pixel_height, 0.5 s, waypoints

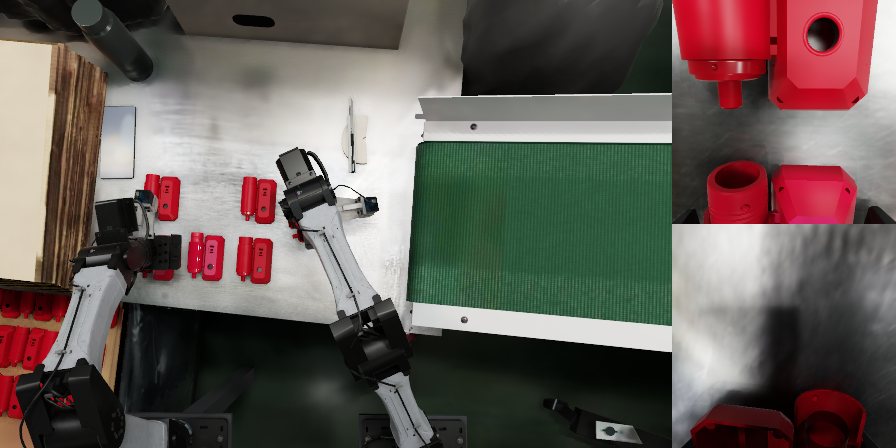R -43 1065 137, 4 100 -1, 18 -2 -98, 71. L -378 1064 85, -4 98 17, 100 5 -4, 85. Camera 1083, -1 99 12, 100 1 0

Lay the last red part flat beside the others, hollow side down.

R320220040501500501491 L151246069502496495501
